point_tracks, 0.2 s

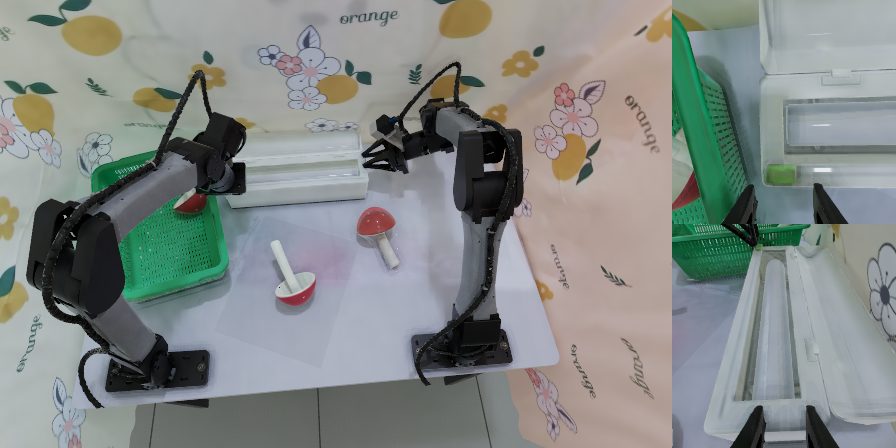R 75 -154 953, -92 23 33, -5 -88 47, 29. L -245 -90 905, -10 5 99, 99 -3 10, 39. Camera 868, 0 -46 -89
0: (416.8, 144.8, 0.914)
1: (368.3, 167.8, 0.942)
2: (366.5, 151.5, 0.965)
10: (217.4, 175.3, 0.786)
11: (241.2, 184.0, 0.908)
12: (214.7, 184.4, 0.902)

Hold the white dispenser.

0: (415.7, 146.8, 0.922)
1: (367.6, 169.4, 0.950)
2: (365.9, 153.4, 0.972)
10: (218.9, 174.5, 0.795)
11: (242.5, 182.9, 0.917)
12: (216.9, 183.5, 0.912)
